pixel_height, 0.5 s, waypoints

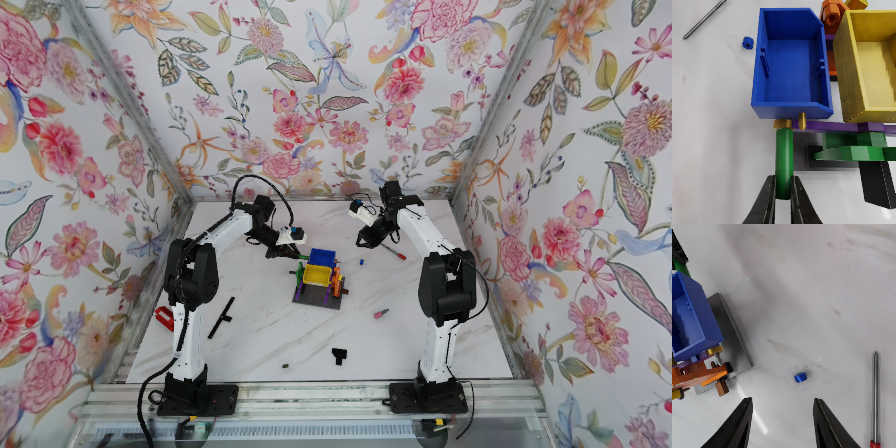R 89 748 550, -48 86 19, 60 16 79, 45. L -135 799 524, 68 73 -11, -17 0 -99, 12. Camera 901, 0 77 64, 100 0 0

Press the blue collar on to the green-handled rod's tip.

R371255066526461518499 L296255102500500500488
